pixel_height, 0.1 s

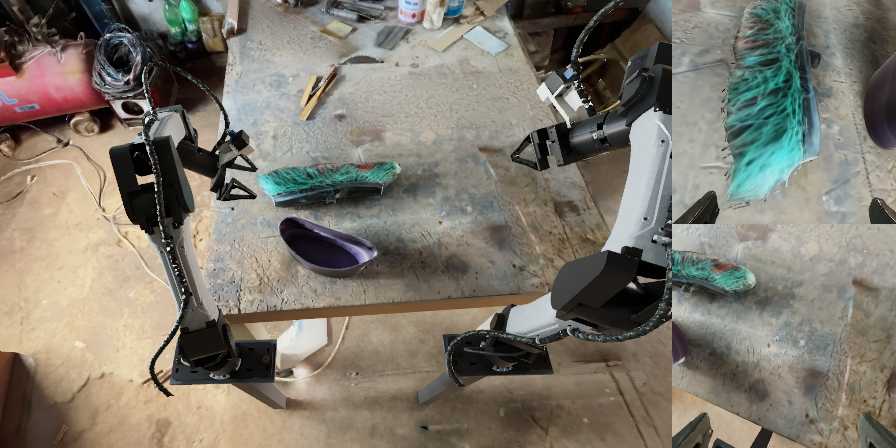R 350 539 454, -32 84 44, 91 14 39, 92. L -209 760 553, 81 59 -3, 11 -20 -97, 93. Camera 839, -1 87 50, 100 1 0

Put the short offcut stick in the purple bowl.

R538151299500500500501 L260188047502498491500
